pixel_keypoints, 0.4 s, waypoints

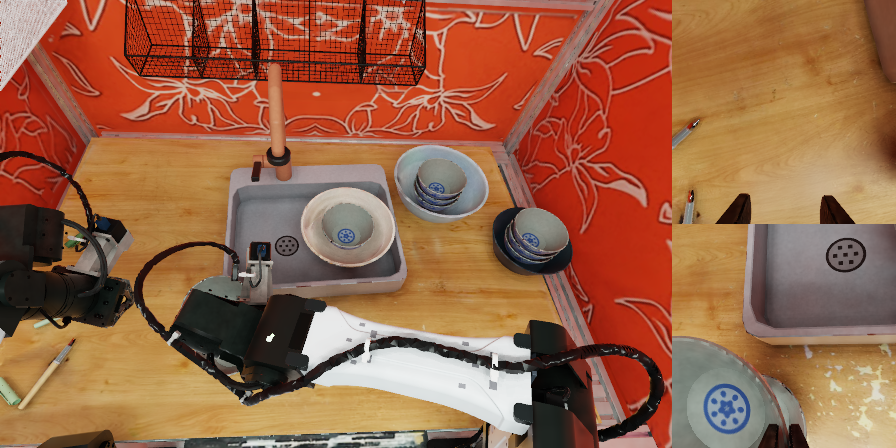R -134 135 578, -28 -4 96, 96 6 28, 7. L -352 117 584, 2 21 98, 97 22 -6, 39. Camera 717, 7 -56 -83

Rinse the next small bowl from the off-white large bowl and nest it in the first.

R422679567414661558426662552 L226609499299615500268603499
